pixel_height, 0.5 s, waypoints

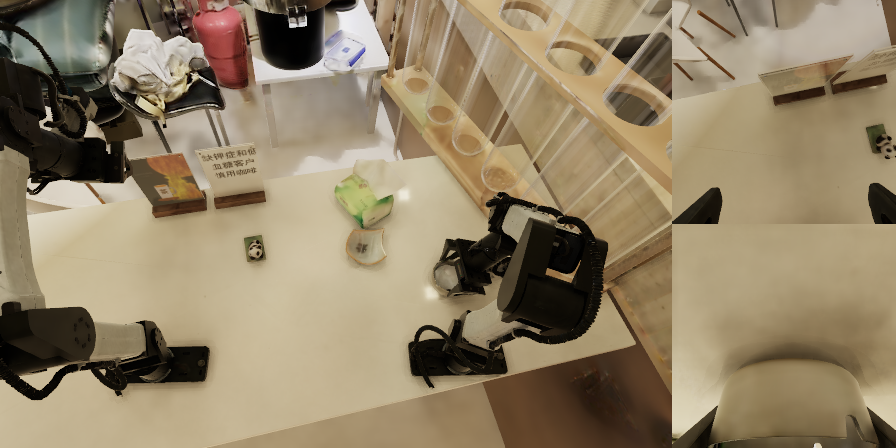R 280 818 345, -38 92 -5, 8 -2 -100, 81. L -400 537 423, -2 88 47, 100 1 3, 94. Camera 841, 2 86 51, 100 -2 0

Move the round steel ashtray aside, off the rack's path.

R456277052496495501513 L099169304
